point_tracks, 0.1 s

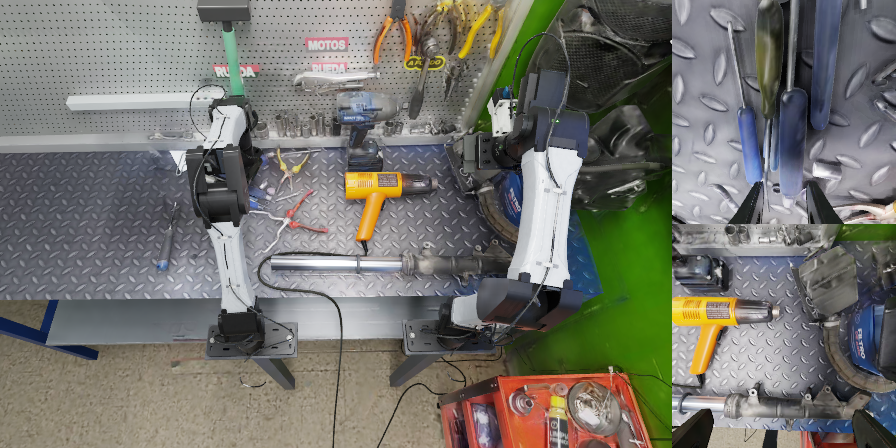R 303 -131 784, -2 -1 100, 100 -3 2, 92. L -241 -117 1071, -6 55 83, 39 -75 53, 30. Camera 949, 1 -47 -88
0: (516.0, 147.4, 0.664)
1: (459.5, 159.2, 0.783)
2: (515.2, 157.8, 0.785)
10: (241.4, 150.0, 0.971)
11: (252.2, 174.8, 1.084)
12: (242.9, 187.4, 1.058)

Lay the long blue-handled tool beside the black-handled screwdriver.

0: (516.0, 147.4, 0.664)
1: (459.5, 159.2, 0.783)
2: (515.2, 157.7, 0.785)
10: (245.4, 148.4, 0.978)
11: (254.8, 173.6, 1.090)
12: (246.0, 185.9, 1.064)
